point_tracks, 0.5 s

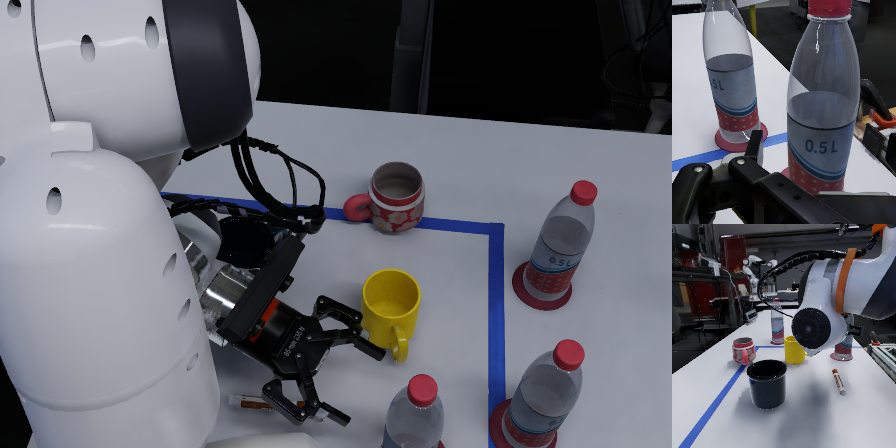R 36 195 849, 86 50 -7, -47 73 -50, 88. Camera 938, 0 -60 -80
0: (279.5, 337.3, 0.857)
1: (386.7, 351.9, 0.876)
2: (346.0, 429.6, 0.822)

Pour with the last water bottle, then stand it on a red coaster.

0: (262.1, 324.4, 0.844)
1: (370.9, 342.0, 0.863)
2: (327.3, 418.6, 0.806)
